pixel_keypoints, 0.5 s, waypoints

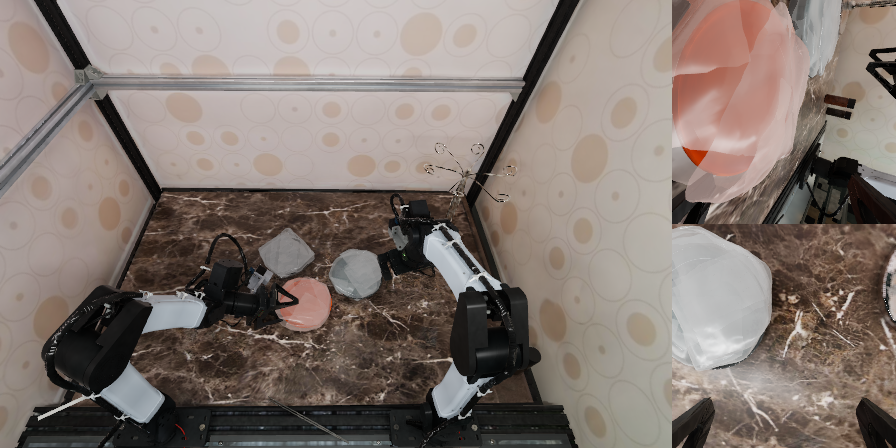R 177 120 905, -9 41 91, 95 -22 20, 98. L -130 225 874, 86 24 45, 49 -60 -63, 99. Camera 893, 2 -63 -78

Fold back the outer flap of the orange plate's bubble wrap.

R578544500545574499584558500 L415594420473585421453619430
